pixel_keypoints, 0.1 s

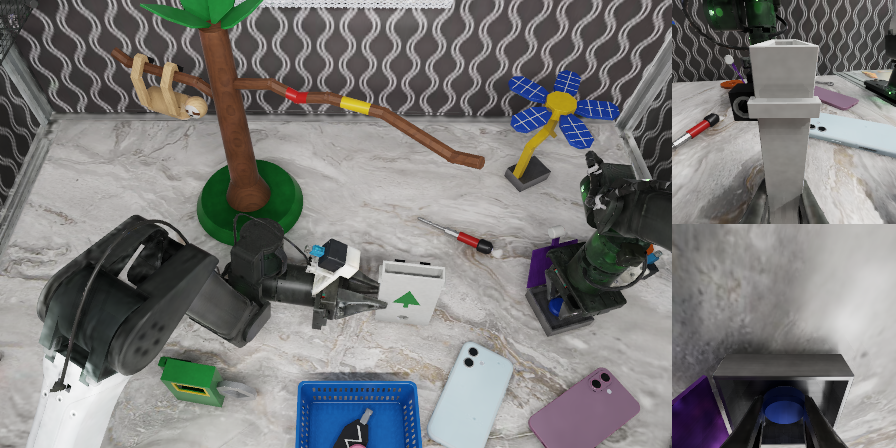R 337 122 766, -6 58 81, 27 79 -55, 29. L 62 104 727, 99 15 0, -12 82 -56, 20. Camera 714, 1 -57 -82

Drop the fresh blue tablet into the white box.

R770540449727596448734614468 L460590500543618508544599492
